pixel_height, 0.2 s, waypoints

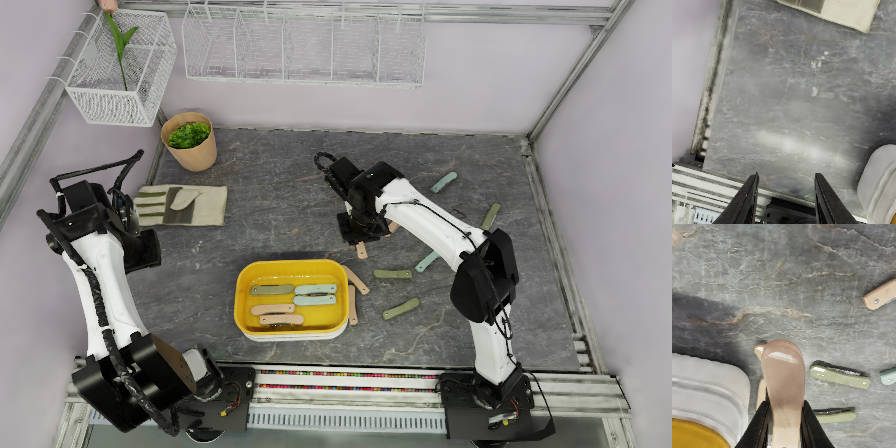R 69 807 402, -4 100 5, 97 3 24, 23. L -377 744 319, -7 97 23, 96 0 29, 40. Camera 936, 2 88 48, 100 -2 0

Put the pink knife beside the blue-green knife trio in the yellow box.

R352240186506446500481 L146260192500500500499
